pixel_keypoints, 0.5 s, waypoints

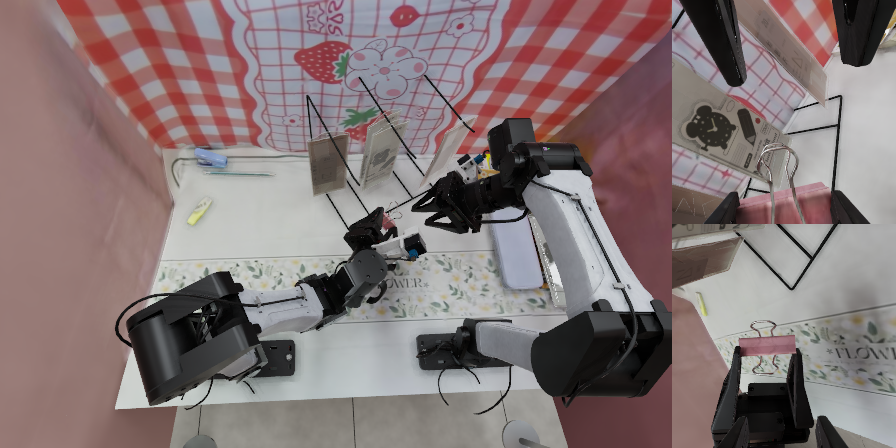R 169 -19 657, -65 23 72, 68 61 42, 42. L 102 -4 709, 44 -70 56, 55 70 45, 55. Camera 799, 1 -39 -92

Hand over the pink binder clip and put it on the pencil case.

R647460493577470494593497493 L527565496559517495544480499
